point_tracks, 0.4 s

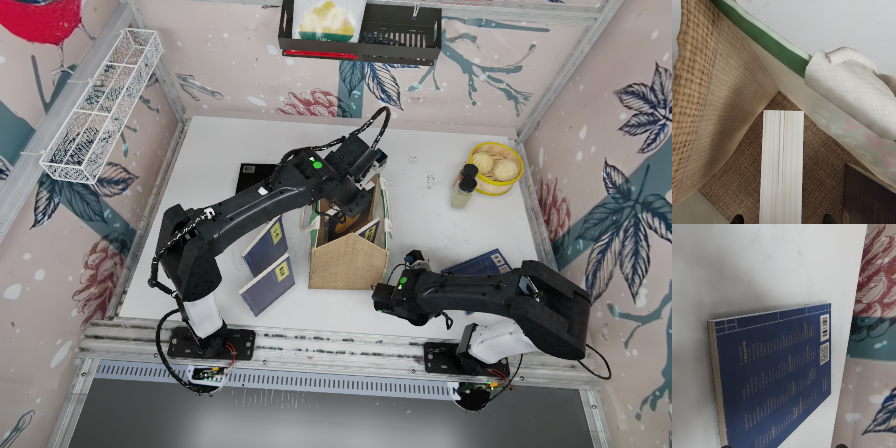R 284 149 855, 63 -17 76, 57 -55 -60, 44. L 47 -62 826, 32 9 94, 67 69 -29, 34. Camera 889, 3 -49 -87
0: (430.9, 301.0, 0.764)
1: (442.0, 290.3, 0.874)
2: (462.1, 278.7, 0.836)
10: (340.4, 188.7, 0.713)
11: (363.7, 205.6, 0.818)
12: (348.2, 190.6, 0.834)

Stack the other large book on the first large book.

0: (430.9, 301.0, 0.764)
1: (442.0, 290.3, 0.874)
2: (462.1, 278.6, 0.836)
10: (339.9, 189.5, 0.717)
11: (363.3, 207.1, 0.822)
12: (348.0, 192.1, 0.838)
